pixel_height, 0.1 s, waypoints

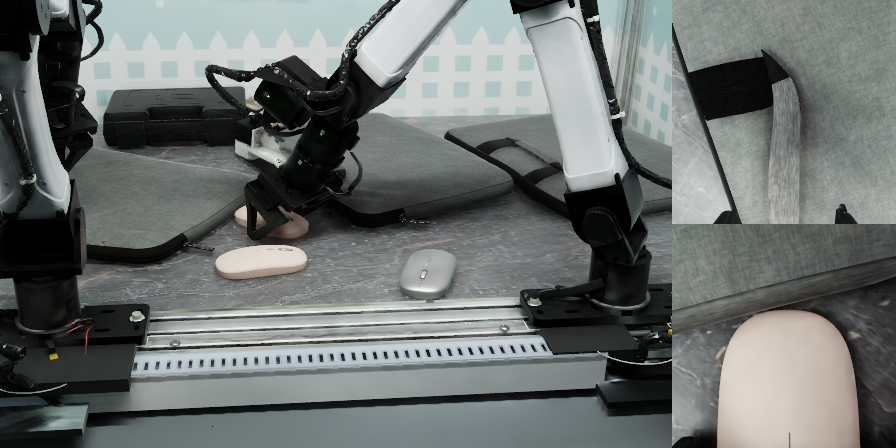R -78 488 1121, -42 83 36, 64 -1 77, 79. L -372 410 1094, -28 91 30, 75 1 67, 45. Camera 502, 0 40 91, 100 0 0

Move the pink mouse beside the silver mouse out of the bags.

R274219014500498500499 L043172093500499500501
